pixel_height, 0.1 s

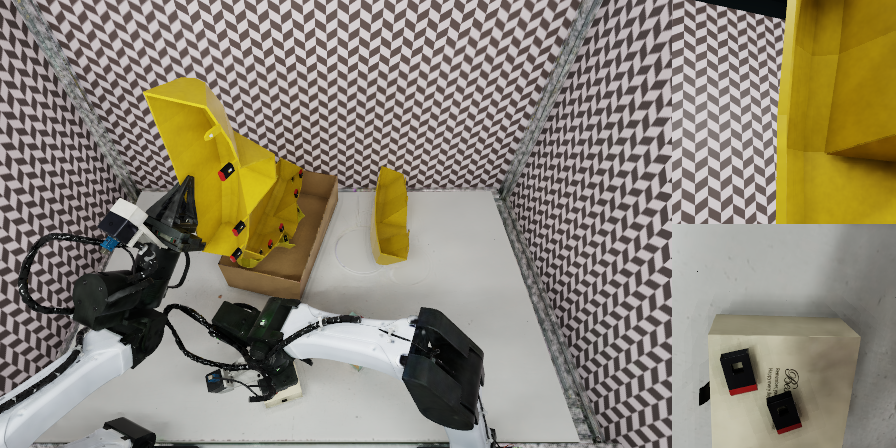R -128 768 264, -15 99 7, -35 -12 93, 28. L -223 402 416, 39 -65 65, 89 8 -45, 3. Camera 870, 0 77 64, 100 0 0

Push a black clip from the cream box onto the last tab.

R270379097500488497499 L187183468500500500497
